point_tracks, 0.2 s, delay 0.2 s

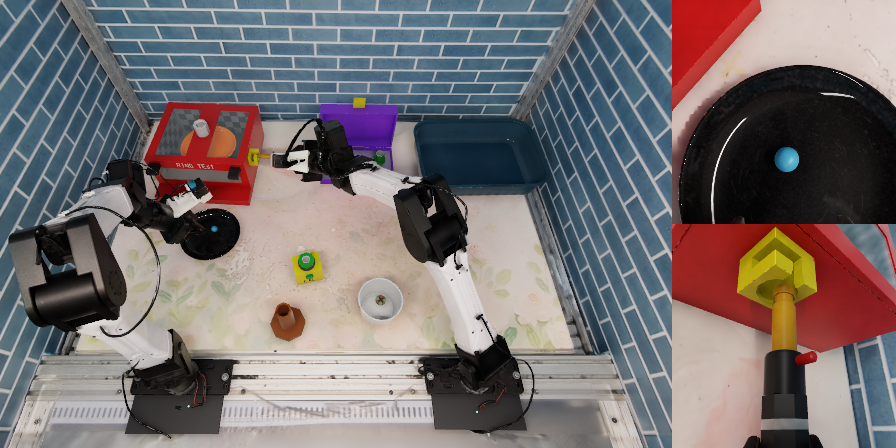R -119 -176 967, -73 -21 65, 5 -97 -25, 20. L -340 2 888, 42 17 89, 59 69 -41, 40. Camera 833, 1 -51 -86
0: (323.2, 162.4, 0.889)
1: (291.1, 165.5, 0.972)
2: (291.4, 150.3, 0.962)
10: (154.4, 215.7, 0.781)
11: (202.3, 233.7, 0.875)
12: (191.5, 216.6, 0.900)

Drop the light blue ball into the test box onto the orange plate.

0: (314.4, 163.7, 0.893)
1: (283.2, 163.8, 0.974)
2: (283.3, 156.3, 0.969)
10: (154.4, 215.7, 0.781)
11: (202.3, 233.6, 0.876)
12: (191.6, 216.6, 0.900)
